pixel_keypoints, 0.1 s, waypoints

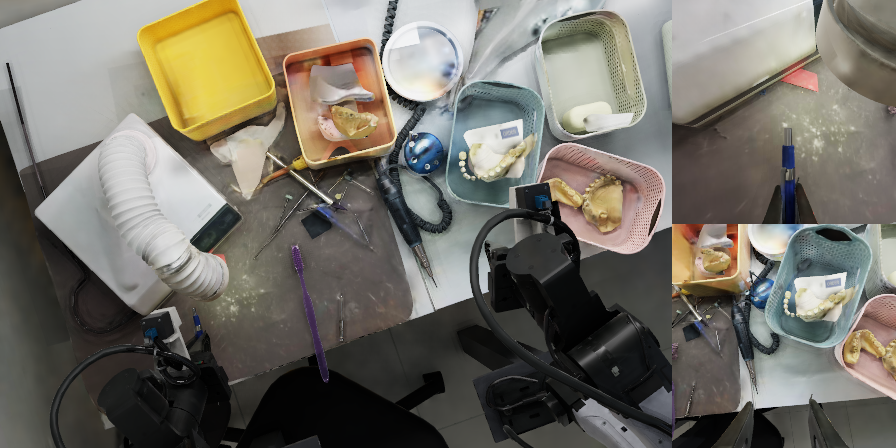R 205 26 977, -20 -44 88, 98 -18 13, 36. L -184 162 1104, 8 -57 82, 95 -21 -24, 7. Camera 1163, 0 -5 -100

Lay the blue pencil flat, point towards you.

R717595485655524489704510485 L350779511380682511366684510
